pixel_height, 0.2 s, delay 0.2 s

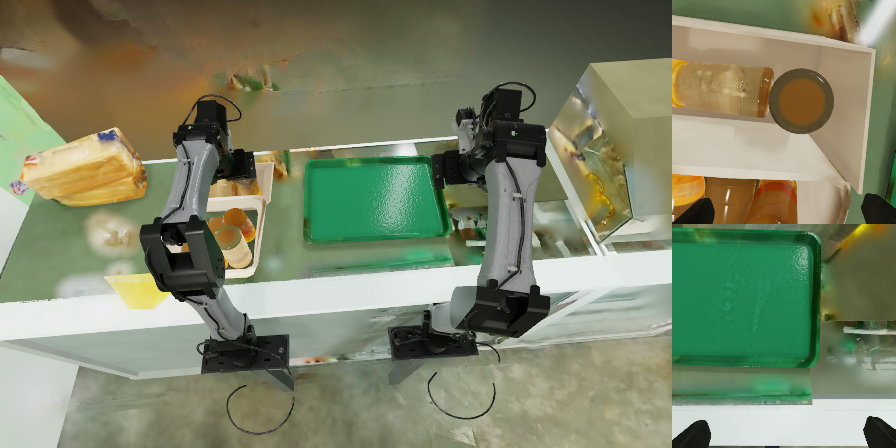R 245 603 471, -4 89 46, 100 1 8, 92. L -279 710 563, -8 92 38, 98 1 18, 88. Camera 897, -2 86 50, 100 2 0

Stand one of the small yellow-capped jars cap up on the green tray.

L238171164504493501499
